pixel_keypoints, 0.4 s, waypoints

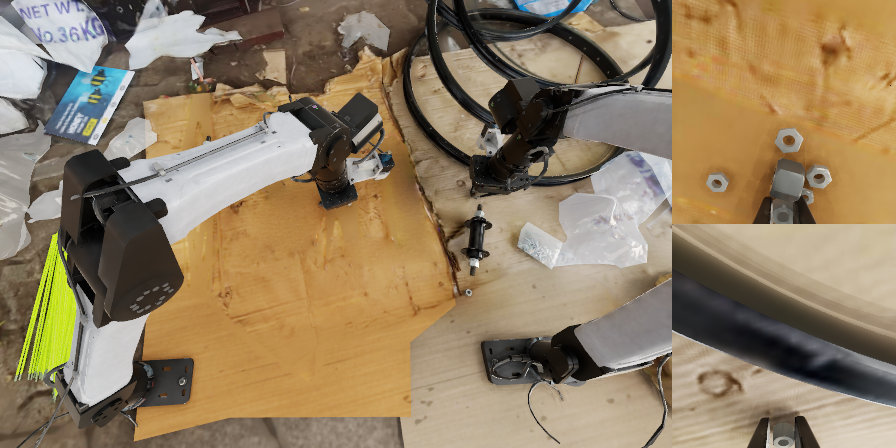R 312 -69 600, 0 36 93, 99 10 -3, 16. L 6 -62 587, 12 23 97, 31 92 -26, 13. Camera 547, 1 -35 -94

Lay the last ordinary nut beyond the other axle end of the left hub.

R675404495630450496653453495 L495422500504463503501451497
